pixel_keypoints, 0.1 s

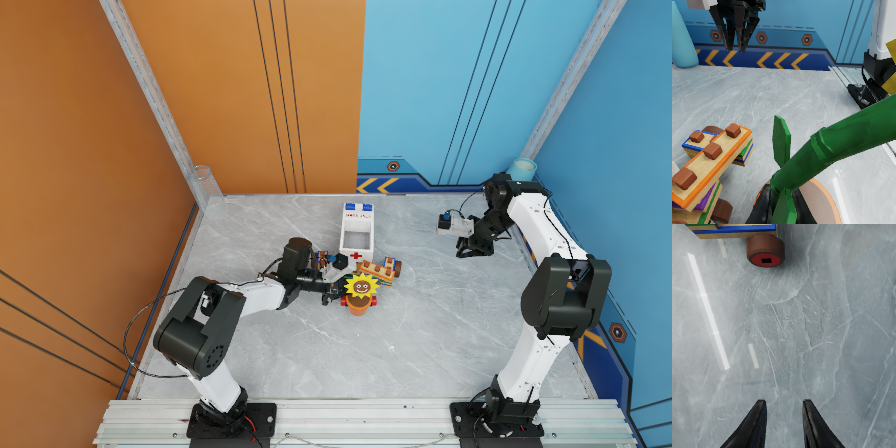R 341 73 872, -30 55 78, 25 -74 62, 27. L 57 161 824, 97 16 18, 0 74 -67, 13. Camera 871, -1 -65 -76

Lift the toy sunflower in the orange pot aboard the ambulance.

R653504500624552497624528503 L476561437524576435524565426
